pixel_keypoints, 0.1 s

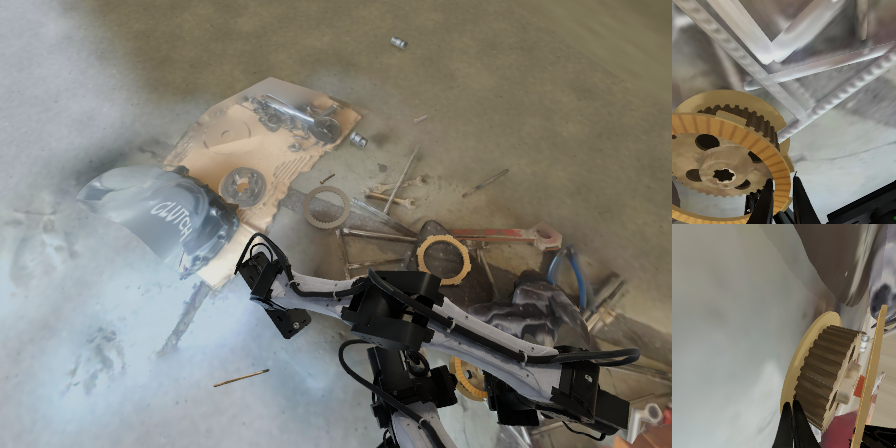R 233 315 733, 75 4 66, 59 -50 -64, 0. L 290 320 679, -4 50 87, -3 86 -50, 12. Camera 812, 0 -40 -92

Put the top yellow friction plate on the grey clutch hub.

R578756502609735504617732504 L684750513655768516653751507
